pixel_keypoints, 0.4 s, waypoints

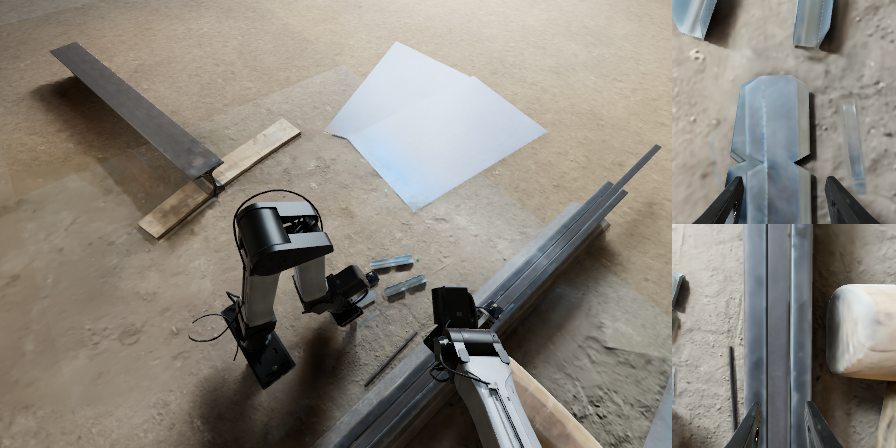R 251 262 708, 34 33 88, 64 61 -47, 33. L 38 219 929, 35 29 89, 49 75 -44, 60. Camera 902, 0 -57 -82

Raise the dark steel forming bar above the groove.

R618688499611675498629701502 L496615503519642504503600505
